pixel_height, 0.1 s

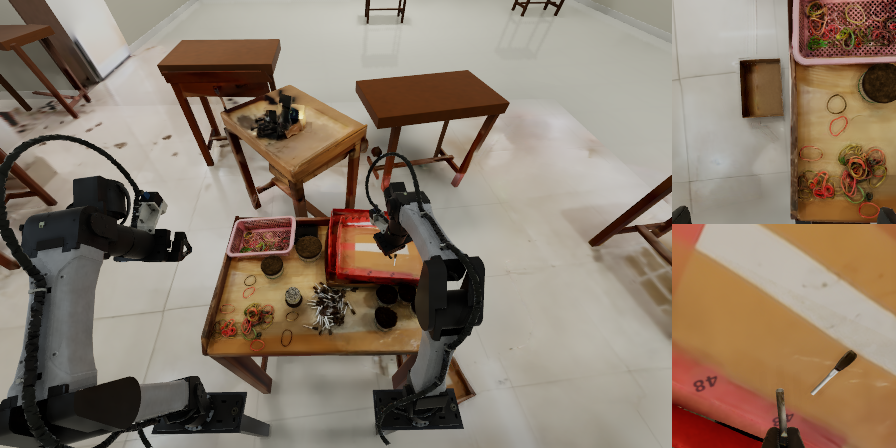R 157 686 473, -5 99 14, 89 -2 45, 6. L -392 512 357, 0 88 47, 100 -1 1, 93. Camera 816, 0 76 65, 100 0 0

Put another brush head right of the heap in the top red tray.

R386252104497497502494 L167250304
